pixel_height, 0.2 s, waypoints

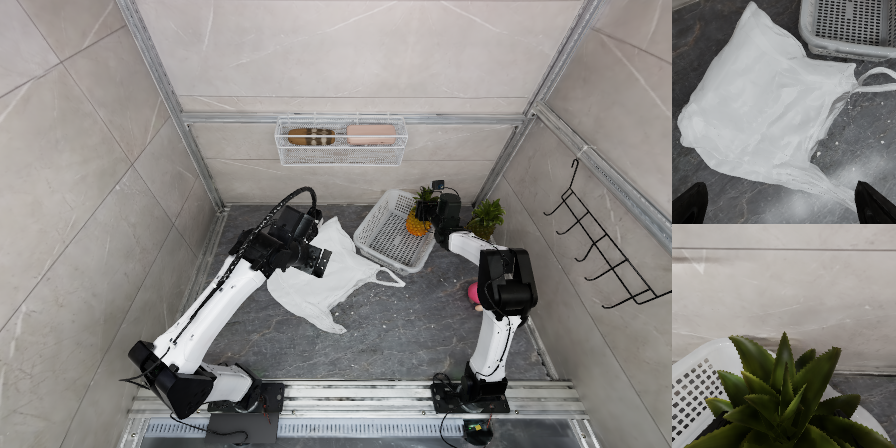R 342 719 721, -4 32 95, 100 0 5, 64. L -67 609 407, 24 83 51, 90 0 -43, 93. Camera 897, 0 76 65, 100 -1 0

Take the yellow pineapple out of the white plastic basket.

R426202172499500500499 L310255288500500500501
